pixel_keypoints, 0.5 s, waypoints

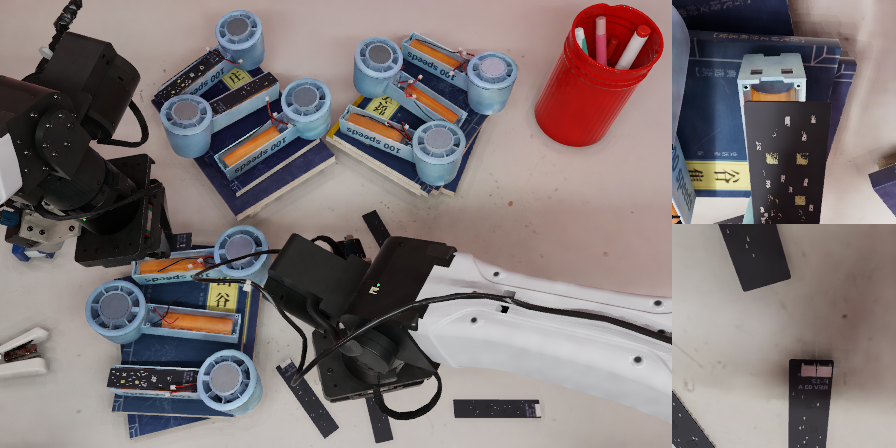R 27 156 664, -7 43 90, 97 -16 16, 42. L -182 19 659, 25 39 89, -4 -91 41, 19. Camera 711, 1 -44 -90

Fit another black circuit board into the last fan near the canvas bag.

R543684555506739548566721543 L282462536340528523339555534
